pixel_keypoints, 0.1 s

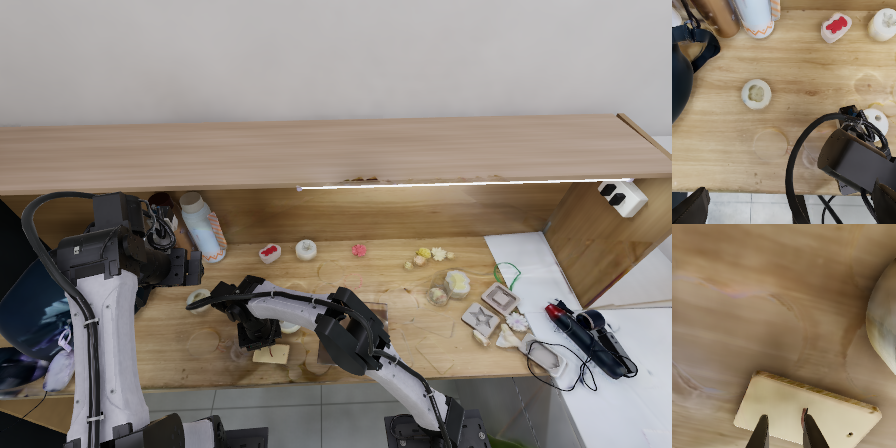R -190 318 848, -2 69 73, 96 -20 21, 18. L -323 97 651, -4 23 97, 100 -5 6, 92. Camera 864, 0 -69 -72

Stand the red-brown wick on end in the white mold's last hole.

R425652511427686510439681507 L310562500369569500313574500
